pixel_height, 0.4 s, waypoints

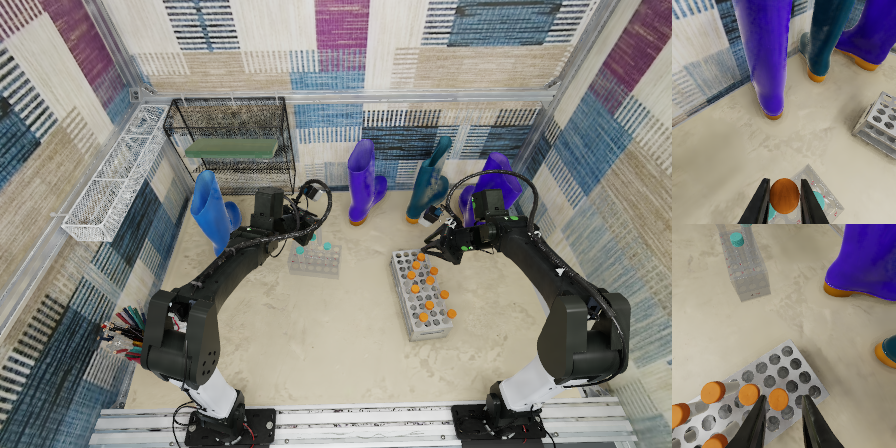R 234 714 496, -64 70 33, 44 -2 90, 26. L -58 681 559, 60 51 62, 72 -2 -69, 20. Camera 889, -1 78 62, 100 1 0

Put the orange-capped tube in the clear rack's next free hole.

R424252148498500499501 L318227174503500499499
